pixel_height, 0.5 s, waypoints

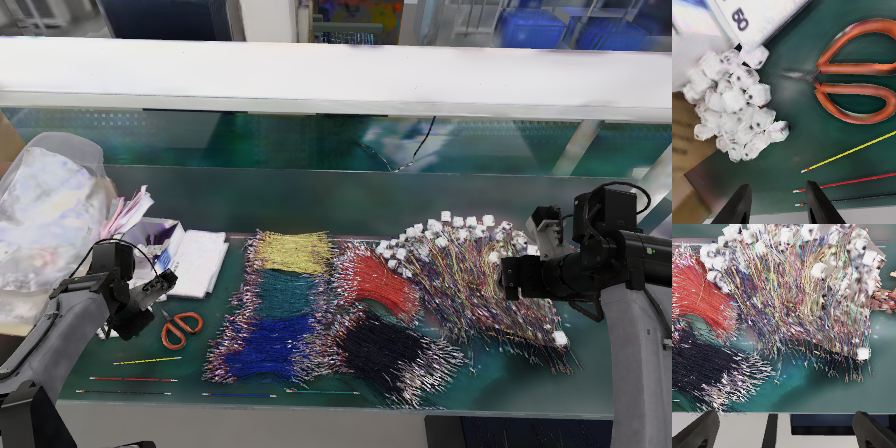R 344 518 339, 2 89 46, 100 -1 -3, 92. L -433 705 364, -30 91 29, 72 42 -55, 40. Camera 820, 1 74 68, 100 -2 0

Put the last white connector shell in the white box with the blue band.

R528283303 L117338074544465458501
